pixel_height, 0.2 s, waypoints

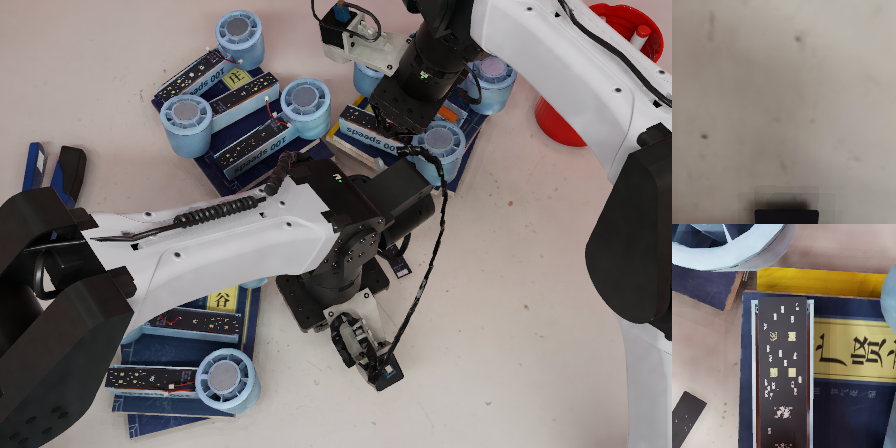R 72 600 429, -23 97 11, 51 2 86, 29. L 4 697 236, 1 100 1, -88 1 -48, 19. Camera 711, 1 90 44, 100 -1 0

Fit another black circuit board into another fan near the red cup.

R395111126504500502499 L333303029503496497481
